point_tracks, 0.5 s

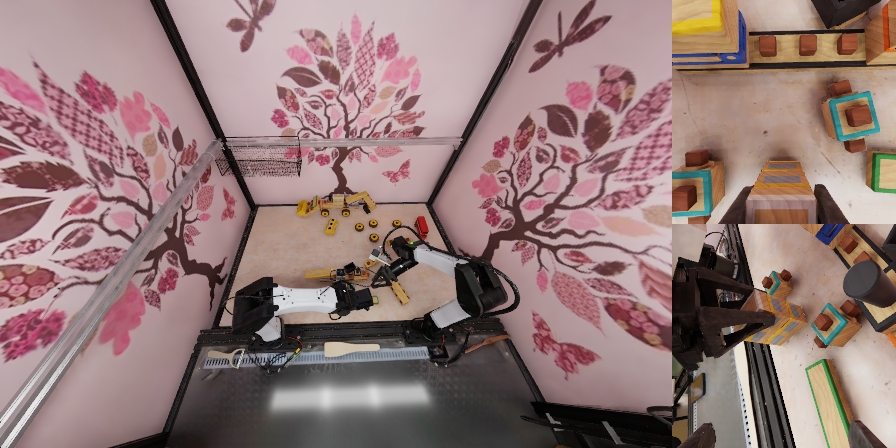R 162 243 785, -80 58 17, 24 5 97, 74. L 18 304 789, -2 20 98, 100 -1 2, 31. Camera 871, 0 -64 -77
0: (399.2, 266.7, 0.765)
1: (374.2, 285.3, 0.740)
2: (375.1, 279.5, 0.831)
10: (341.8, 302.3, 0.672)
11: (346.4, 296.4, 0.790)
12: (334.2, 296.6, 0.789)

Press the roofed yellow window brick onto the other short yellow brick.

0: (399.2, 266.7, 0.765)
1: (374.2, 285.3, 0.740)
2: (375.1, 279.6, 0.831)
10: (341.3, 302.6, 0.676)
11: (342.2, 295.6, 0.794)
12: (337.5, 295.7, 0.794)
